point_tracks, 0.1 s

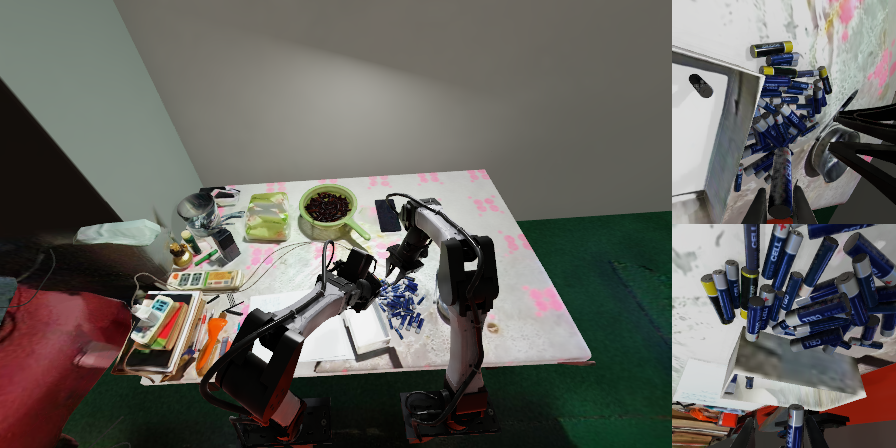R 168 162 896, -34 81 48, 65 57 -51, 27. L 111 196 851, 51 24 83, 61 -78 -15, 14. Camera 904, -3 -65 -76
0: (410.5, 247.2, 0.838)
1: (386.5, 273.1, 0.908)
2: (398.2, 283.4, 0.884)
10: (356.0, 290.8, 0.751)
11: (378.8, 288.6, 0.848)
12: (371.3, 297.4, 0.853)

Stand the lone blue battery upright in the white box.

0: (425.5, 247.9, 0.820)
1: (405.9, 271.3, 0.908)
2: (416.6, 279.9, 0.889)
10: (354.4, 273.8, 0.729)
11: (371.1, 283.3, 0.829)
12: (363.1, 288.5, 0.831)
